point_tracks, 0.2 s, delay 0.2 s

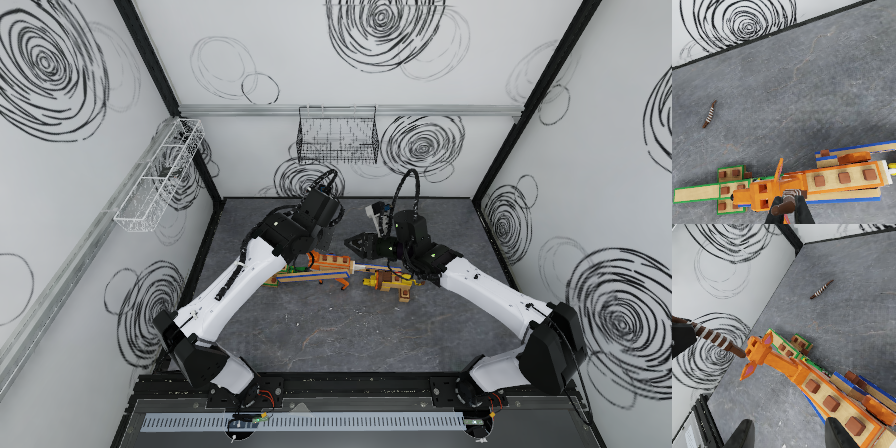R 47 50 769, -81 -8 58, 58 0 81, 40. L -53 13 737, 5 -10 99, 95 31 -2, 7. Camera 886, 1 -64 -77
0: (392.8, 247.6, 0.700)
1: (346.9, 242.6, 0.745)
2: (358.3, 241.5, 0.794)
10: (309.7, 235.1, 0.617)
11: (321.0, 230.4, 0.736)
12: (311.5, 227.3, 0.737)

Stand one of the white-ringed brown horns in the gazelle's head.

0: (391.1, 247.3, 0.701)
1: (345.1, 243.7, 0.745)
2: (356.8, 243.1, 0.795)
10: (314.3, 236.1, 0.636)
11: (311.1, 228.0, 0.754)
12: (304.3, 225.3, 0.748)
